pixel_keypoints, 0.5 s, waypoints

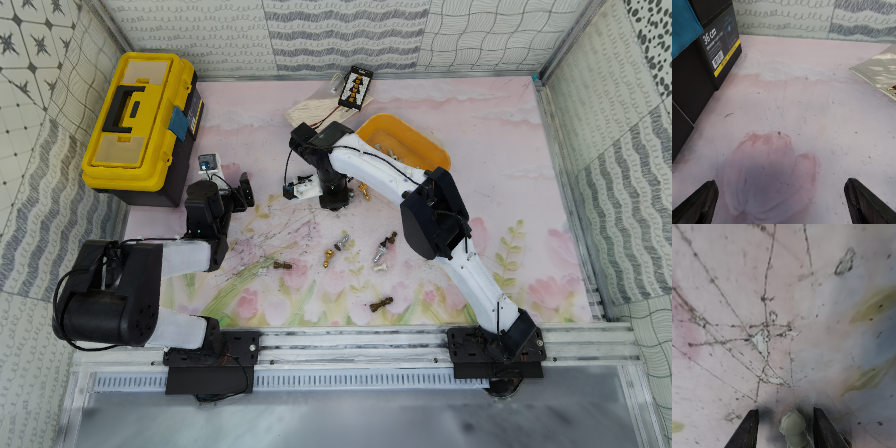R -5 -58 906, 4 39 92, -10 -92 39, 35. L -262 -105 862, -8 -67 74, 100 -10 2, 84. Camera 838, -2 -36 -93

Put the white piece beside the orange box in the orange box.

R496428500499481500497447502 L383483500
